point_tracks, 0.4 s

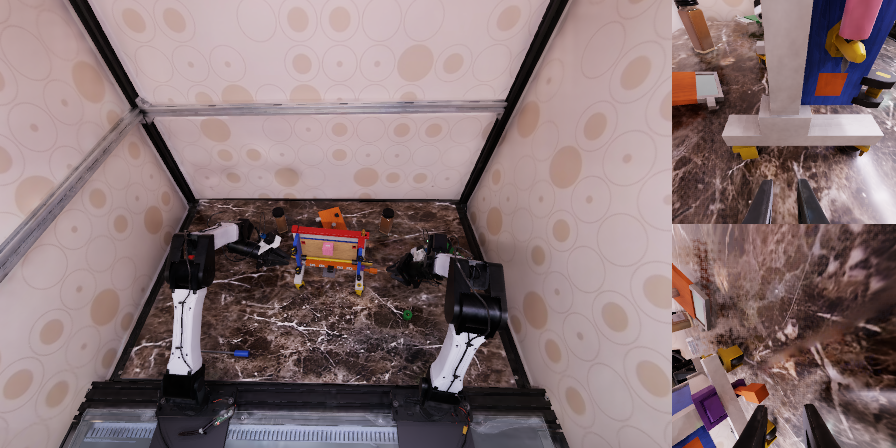R 192 162 974, -61 18 77, 56 79 26, 25. L -175 124 999, 94 31 18, -13 76 -64, 20. Camera 885, -1 -64 -77
0: (422.3, 269.8, 0.882)
1: (389.1, 266.9, 0.968)
2: (395.8, 276.8, 0.980)
10: (251.6, 249.7, 0.978)
11: (284.3, 264.5, 0.986)
12: (287.0, 254.9, 1.012)

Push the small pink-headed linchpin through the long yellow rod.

0: (420.1, 272.2, 0.896)
1: (386.2, 268.7, 0.976)
2: (392.6, 276.8, 0.993)
10: (251.6, 249.7, 0.978)
11: (284.3, 264.4, 0.987)
12: (287.0, 255.0, 1.011)
